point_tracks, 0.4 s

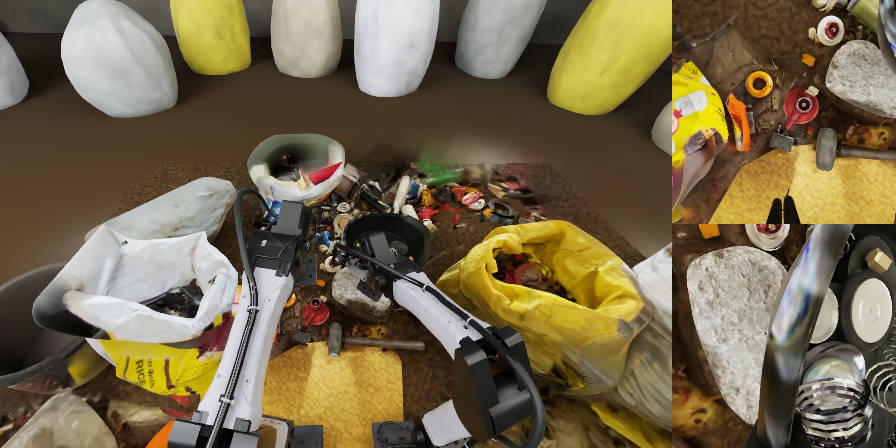R 101 153 831, -3 18 98, 56 -81 16, 12. L -93 116 669, -4 30 95, 100 -3 5, 0. Camera 849, 3 -70 -71
0: (379.5, 279.1, 0.713)
1: (369.1, 283.7, 0.829)
2: (375.2, 274.1, 0.834)
10: (288.7, 267.0, 0.554)
11: (299.2, 275.4, 0.669)
12: (290.3, 275.7, 0.668)

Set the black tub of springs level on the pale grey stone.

0: (364.8, 303.6, 0.697)
1: (358.5, 303.4, 0.813)
2: (362.2, 297.0, 0.816)
10: (288.6, 266.9, 0.554)
11: (299.3, 275.4, 0.669)
12: (290.2, 275.7, 0.668)
